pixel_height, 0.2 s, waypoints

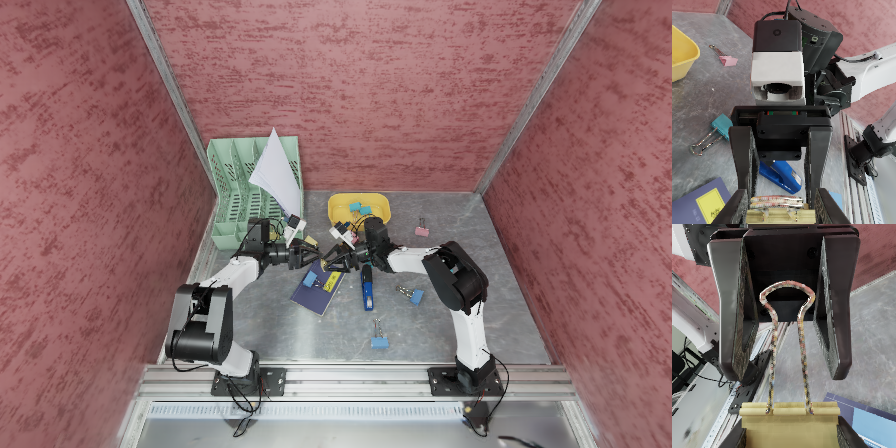R -23 742 416, -93 8 -35, -24 58 78, 49. L -48 704 435, 97 20 15, 24 -58 -78, 42. Camera 886, 1 79 61, 100 -1 0

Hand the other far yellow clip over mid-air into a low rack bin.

R326264144500500500486 L317253181499500500458
